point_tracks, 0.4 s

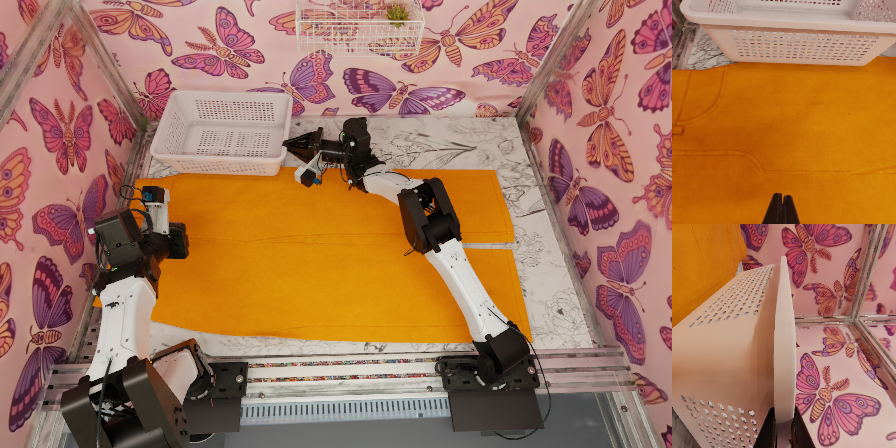R -123 -204 997, -99 -15 7, 2 -53 -85, 10. L -344 7 839, 6 -38 92, 100 1 -6, 0. Camera 871, 1 -50 -87
0: (334.4, 151.7, 0.989)
1: (289.2, 149.4, 1.010)
2: (288.3, 141.3, 0.984)
10: (150.5, 251.7, 0.728)
11: (182.8, 227.5, 0.838)
12: (173.9, 227.3, 0.839)

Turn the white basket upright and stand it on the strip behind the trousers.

0: (334.4, 153.0, 0.992)
1: (289.4, 149.8, 1.010)
2: (288.7, 144.2, 0.993)
10: (150.7, 251.8, 0.728)
11: (182.8, 227.5, 0.838)
12: (173.9, 227.4, 0.839)
